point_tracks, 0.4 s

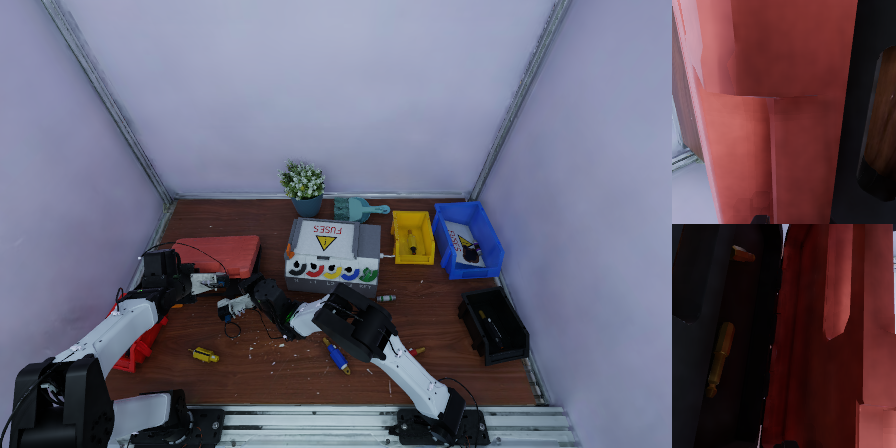R -273 150 925, -69 -42 59, -12 -74 -67, 0. L -393 148 892, -4 -6 100, 5 100 6, 22. Camera 877, -1 -64 -77
0: (265.3, 298.7, 0.855)
1: (243.1, 277.9, 0.932)
2: (240.9, 273.6, 0.919)
10: (175.9, 287.7, 0.773)
11: (196.4, 284.1, 0.894)
12: (195.4, 269.3, 0.891)

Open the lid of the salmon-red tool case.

0: (266.0, 300.2, 0.861)
1: (244.2, 279.9, 0.940)
2: (242.0, 275.6, 0.927)
10: (170.3, 257.9, 0.752)
11: (192.4, 258.5, 0.873)
12: (191.4, 243.3, 0.870)
